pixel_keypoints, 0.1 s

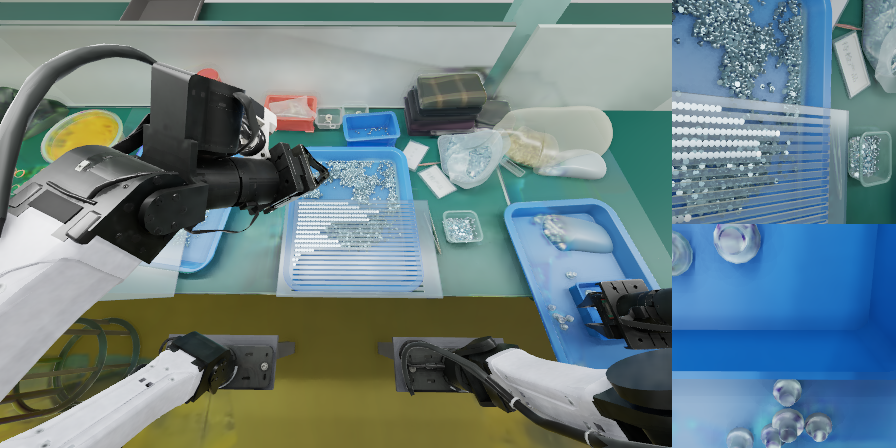R 476 171 466, 11 39 91, 6 91 -40, 27. L -45 -68 398, 56 -15 82, 77 -29 -57, 62. Camera 559, 0 -41 -91

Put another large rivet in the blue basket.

R820626496746613498761657491 L408439501492420497454452504
